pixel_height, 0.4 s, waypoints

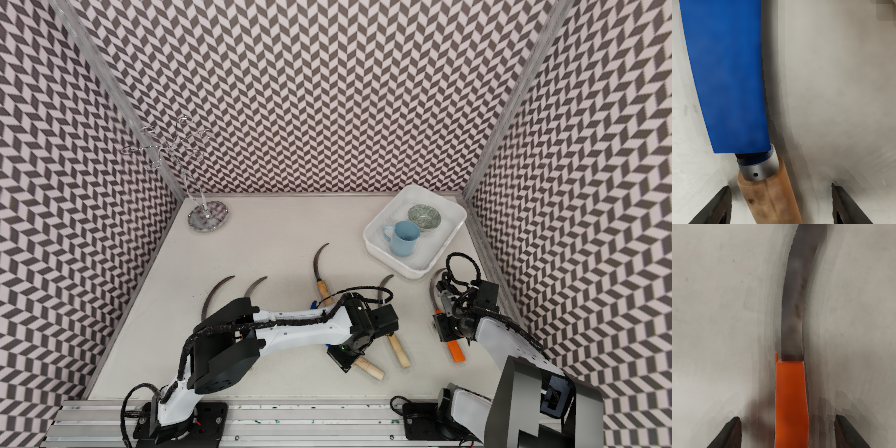R 300 780 267, -7 93 36, 97 -2 23, 50. L 28 783 190, -2 100 0, 70 1 72, 57. Camera 798, -1 78 63, 100 1 0

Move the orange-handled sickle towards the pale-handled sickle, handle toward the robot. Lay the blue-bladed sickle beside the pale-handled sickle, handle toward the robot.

R444326013496503501501 L349353014500501500501
